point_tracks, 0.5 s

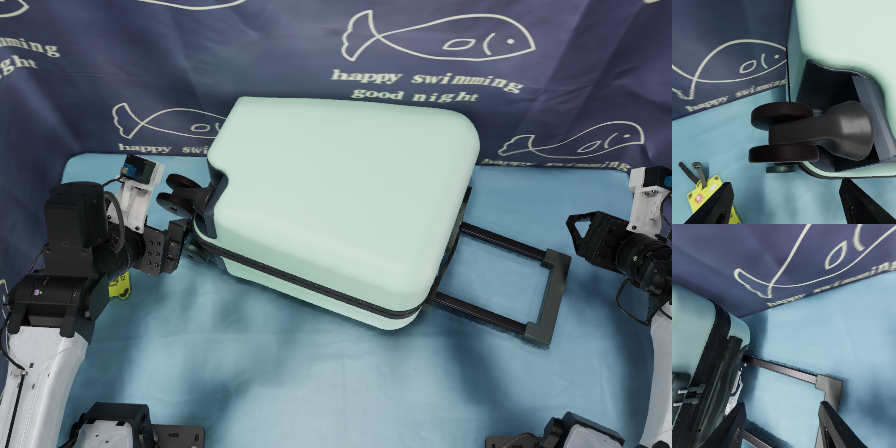R 361 5 955, -27 -35 90, 89 26 37, 53. L -239 -10 919, 29 -37 88, 93 34 -16, 74. Camera 1061, 0 -40 -92
0: (646.7, 260.7, 0.847)
1: (569.2, 220.6, 0.941)
2: (607.5, 234.0, 0.969)
10: (111.3, 252.6, 0.813)
11: (192.6, 228.7, 0.912)
12: (132.2, 205.7, 0.926)

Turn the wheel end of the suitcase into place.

0: (646.5, 260.9, 0.847)
1: (569.6, 220.9, 0.942)
2: (607.2, 234.0, 0.968)
10: (128.4, 241.6, 0.849)
11: (204.6, 217.2, 0.947)
12: (146.1, 195.7, 0.961)
